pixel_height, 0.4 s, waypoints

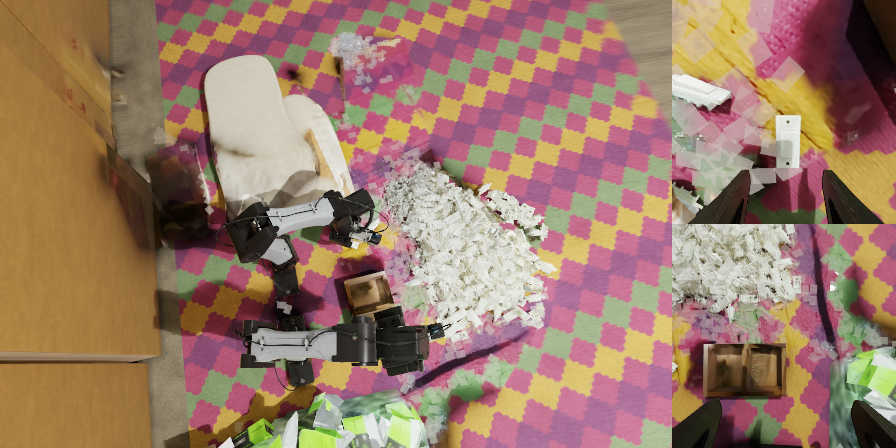R 158 979 50, 47 88 11, 22 0 -97, 92. L 40 1227 372, 18 98 -8, -37 -1 -93, 53. Camera 1292, 0 95 32, 100 0 0

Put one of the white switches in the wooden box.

L346240041500501500498
